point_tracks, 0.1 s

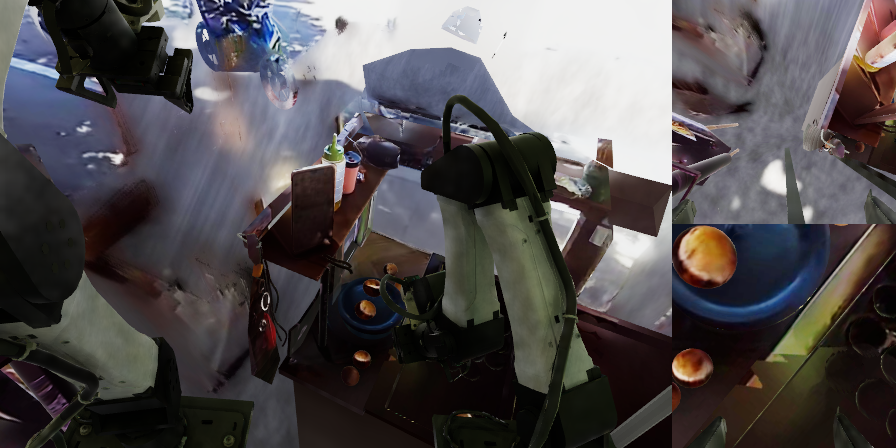R 148 228 804, -14 29 95, 97 -15 19, 58. L -230 -151 508, 3 32 95, 99 8 -6, 92. Camera 548, 3 -73 -69
0: (434.5, 339.7, 0.690)
1: (393.2, 345.5, 0.796)
2: (430.7, 337.2, 0.811)
10: (90.5, 25.1, 0.394)
11: (192.8, 103.6, 0.505)
12: (104.6, 97.6, 0.511)

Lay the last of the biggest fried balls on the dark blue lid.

0: (463.8, 358.2, 0.661)
1: (420.3, 371.3, 0.762)
2: (460.9, 366.9, 0.772)
10: (90.3, 25.0, 0.394)
11: (192.7, 103.6, 0.505)
12: (104.5, 97.5, 0.511)
